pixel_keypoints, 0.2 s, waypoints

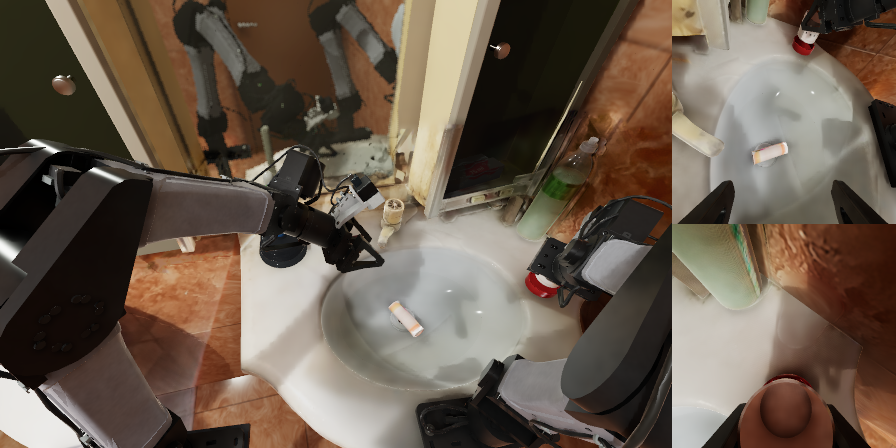R 427 85 577, 40 12 91, 78 47 -41, 53. L 64 46 553, 85 35 40, 21 48 -85, 70. Camera 557, 0 -66 -75

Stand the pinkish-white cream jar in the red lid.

R738569509700554505738581509 L478504500541557505528519496
